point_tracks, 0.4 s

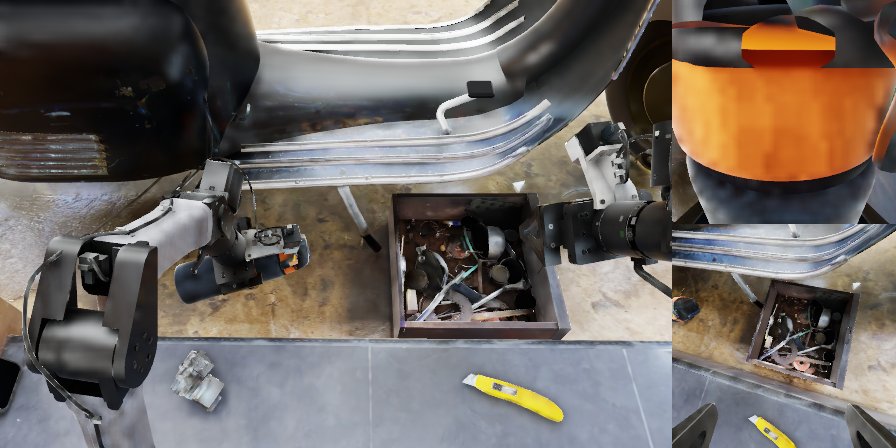R 277 2 633, -23 -3 97, 96 -14 22, 92. L -155 73 909, 17 35 92, 24 89 -39, 73. Camera 807, -2 -53 -85
0: (640.0, 229.6, 0.516)
1: (521.4, 232.7, 0.621)
2: (600.7, 219.5, 0.645)
10: (223.3, 243.8, 0.799)
11: (252.9, 290.3, 0.891)
12: (244.0, 241.8, 0.927)

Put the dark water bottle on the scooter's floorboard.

0: (624.7, 228.5, 0.522)
1: (503.2, 226.6, 0.617)
2: (576.5, 208.1, 0.652)
10: (217.4, 224.9, 0.762)
11: (254.7, 257.0, 0.865)
12: (249.1, 228.9, 0.882)
